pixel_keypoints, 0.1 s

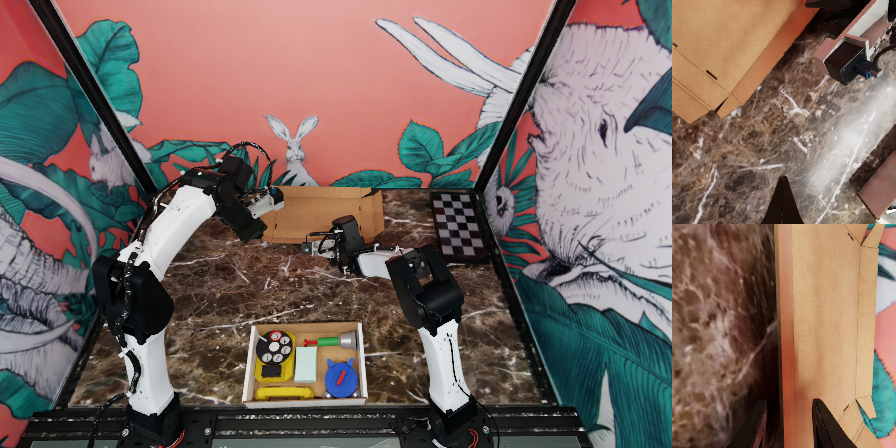R -12 58 1040, -32 -13 94, 4 -99 -12, 30. L -198 29 879, 26 44 86, 63 60 -50, 0. Camera 870, 0 -64 -77

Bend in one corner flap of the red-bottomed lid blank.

R510538508496540507496516509 L400485500
